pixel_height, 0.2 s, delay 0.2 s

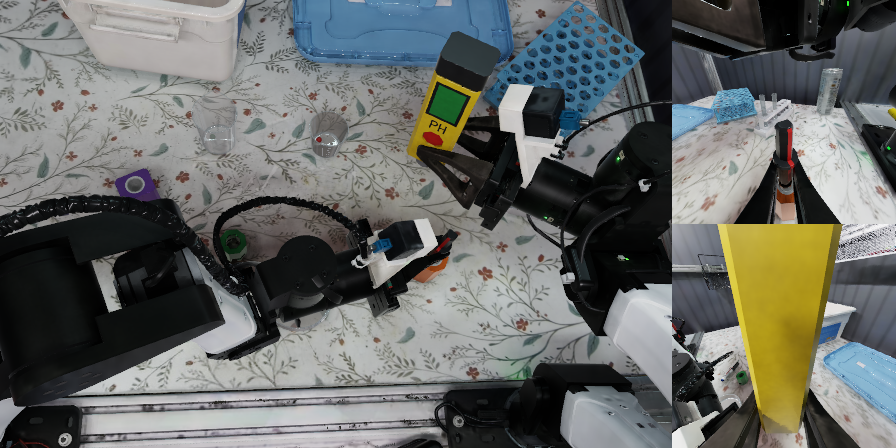R 157 486 273, -88 9 47, 47 4 88, 35. L 184 606 198, 94 5 33, 32 2 -95, 14. Camera 694, 11 93 35, 99 -11 0

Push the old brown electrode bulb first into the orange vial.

R437140208500500500465 L439250088499499500486
